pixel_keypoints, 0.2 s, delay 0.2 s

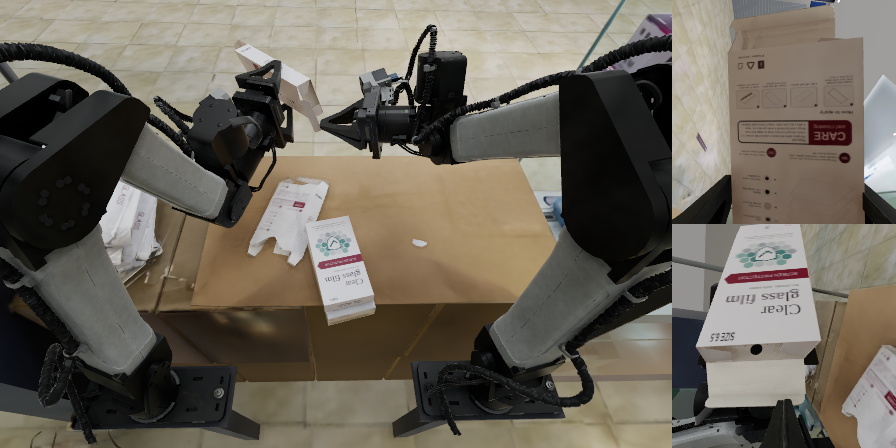R -14 -166 557, -96 -9 26, 19 44 88, 0. L -95 -235 582, 32 -85 42, -10 -47 -87, 81. Camera 555, 2 -58 -82

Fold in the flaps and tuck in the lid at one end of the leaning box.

R565344470489335468492348470 L411375511432265523445333512
